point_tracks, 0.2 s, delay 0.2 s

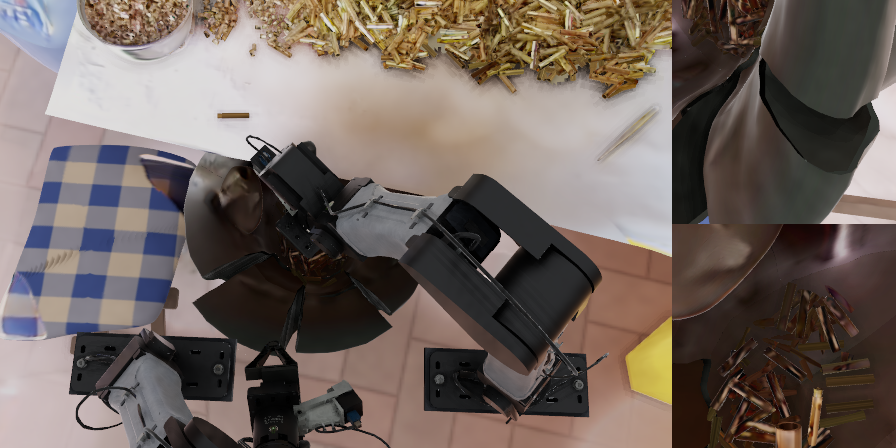R -45 -14 921, -26 -3 97, 69 -71 16, 7. L -85 210 900, -7 -52 85, 4 85 52, 91. Camera 854, 0 -23 -97
0: (324.8, 215.8, 0.805)
1: (298.4, 220.6, 0.919)
2: (311.2, 207.6, 0.923)
10: (275.7, 440.8, 0.798)
11: (279.9, 400.0, 0.929)
12: (272.7, 342.9, 0.871)

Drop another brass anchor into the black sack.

0: (323.8, 213.2, 0.803)
1: (298.2, 216.5, 0.917)
2: (307.7, 206.8, 0.920)
10: (275.8, 440.8, 0.797)
11: (280.2, 400.4, 0.929)
12: (272.7, 342.6, 0.871)
